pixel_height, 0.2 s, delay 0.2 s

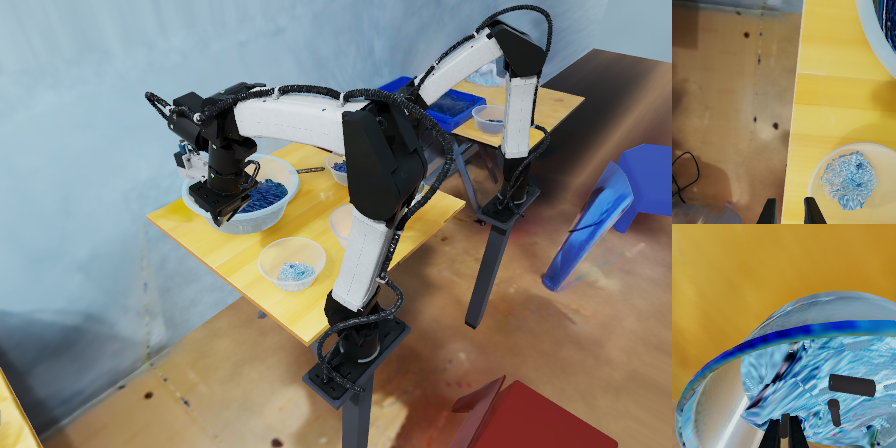R 184 636 919, 7 99 -14, -16 15 98, 5. L -209 484 626, -25 95 19, 60 0 80, 16. Camera 676, 0 62 78, 100 0 0

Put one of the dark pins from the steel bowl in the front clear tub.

R409184074501500504495 L222218192500500500499
